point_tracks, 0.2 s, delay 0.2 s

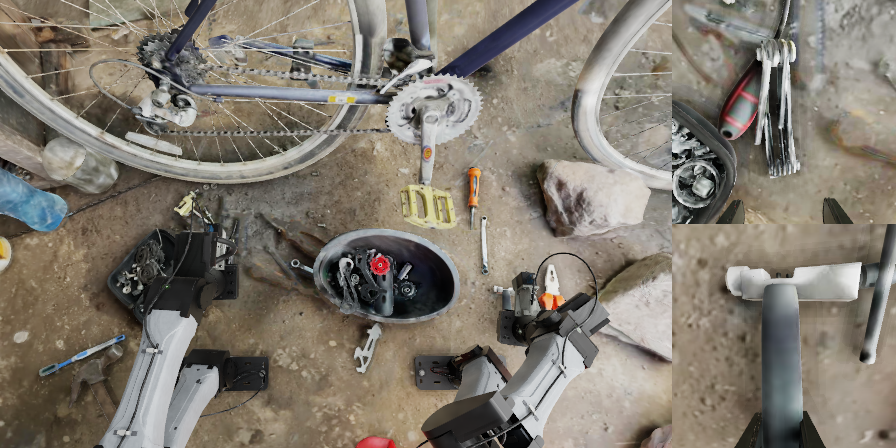R 380 220 855, 3 11 99, 99 11 -4, 20. L -244 115 827, -4 2 100, 100 0 4, 45. Camera 910, 1 -31 -95
0: (534.0, 332.7, 0.735)
1: (498.6, 322.4, 0.855)
2: (516.9, 324.6, 0.854)
10: (205.4, 285.2, 0.707)
11: (237.6, 277.5, 0.828)
12: (206.8, 277.8, 0.826)

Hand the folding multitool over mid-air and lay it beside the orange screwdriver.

0: (532.3, 333.4, 0.738)
1: (500.7, 323.8, 0.857)
2: (509.7, 324.8, 0.857)
10: (219.0, 286.1, 0.745)
11: (241.0, 280.0, 0.869)
12: (210.6, 281.0, 0.858)
